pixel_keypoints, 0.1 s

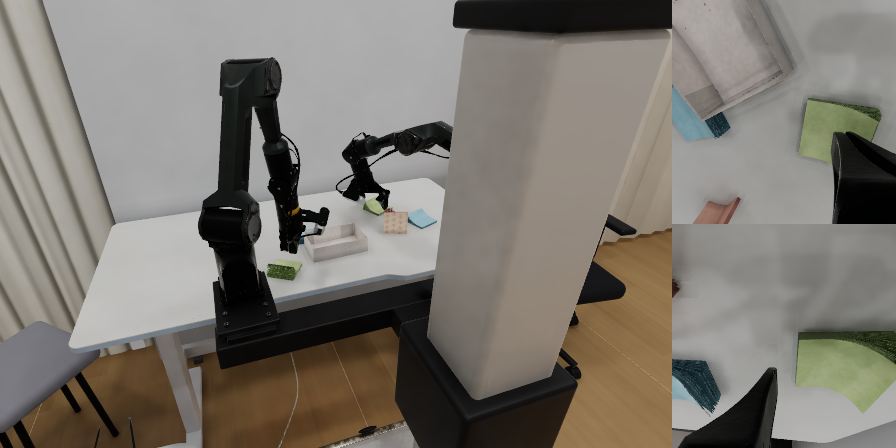R 131 -79 1380, 33 65 68, -68 -33 65, 100. L -115 67 1057, 2 76 66, -14 65 -75, 0. Camera 638, -2 -88 -48

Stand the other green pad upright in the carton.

R527435507550479507525463507 L454485499457540500459532500
